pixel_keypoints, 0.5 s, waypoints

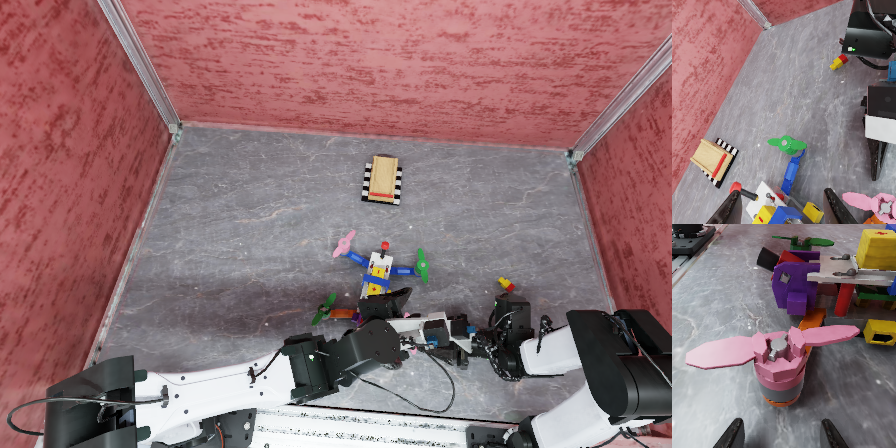R 188 245 788, -95 0 32, 15 -87 46, 43. L 131 143 654, 68 -35 65, 33 93 16, 48. Camera 827, 1 -47 -88

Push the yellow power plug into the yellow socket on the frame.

R683673460618684485622639498 L536663554577620557533586602
